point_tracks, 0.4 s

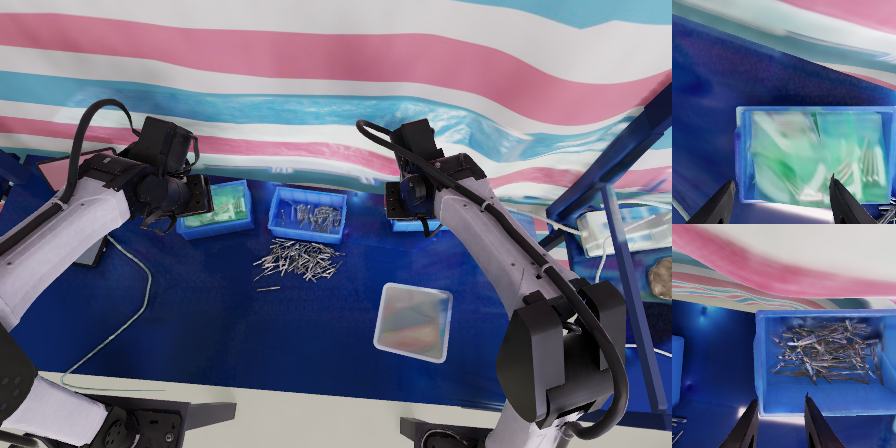R 135 -34 756, 1 8 100, 100 -5 -1, 31. L -277 -41 745, -6 4 100, 98 -17 7, 64. Camera 763, 0 -40 -92
0: (418.8, 197.0, 0.637)
1: (393.2, 207.1, 0.756)
2: (419.7, 205.9, 0.756)
10: (165.8, 195.3, 0.625)
11: (211.6, 198.8, 0.748)
12: (166.9, 206.2, 0.742)

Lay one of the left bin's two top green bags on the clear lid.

0: (416.9, 192.8, 0.626)
1: (390.2, 202.1, 0.746)
2: (416.4, 200.7, 0.746)
10: (165.8, 196.0, 0.627)
11: (211.1, 199.6, 0.749)
12: (166.5, 207.0, 0.743)
